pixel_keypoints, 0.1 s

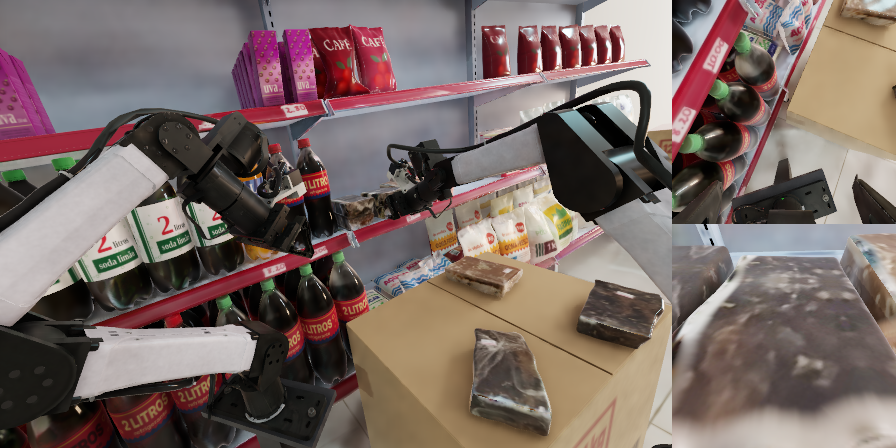R 171 -37 772, -32 28 90, 88 -27 40, 72. L -84 43 482, 50 57 65, 77 6 -64, 92. Camera 827, -18 -94 -30

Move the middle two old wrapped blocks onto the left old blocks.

R586441476552467491566461471 L405474501
